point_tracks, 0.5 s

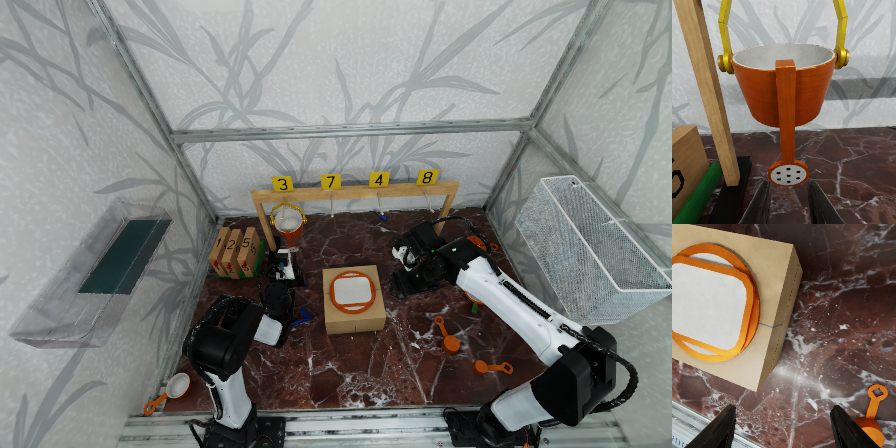R 182 178 751, -26 49 83, 93 -11 35, 63. L -146 105 878, -1 -76 65, 100 -2 -1, 27. Camera 869, -3 -65 -76
0: (426.2, 274.7, 0.651)
1: (389.6, 292.4, 0.736)
2: (415.4, 286.3, 0.766)
10: (285.9, 291.7, 0.800)
11: (297.4, 256.8, 0.878)
12: (282.8, 257.1, 0.878)

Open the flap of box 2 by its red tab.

0: (426.1, 274.7, 0.651)
1: (389.4, 292.6, 0.736)
2: (415.4, 286.4, 0.766)
10: (262.5, 299.1, 0.768)
11: (277.5, 264.3, 0.854)
12: (262.1, 264.6, 0.854)
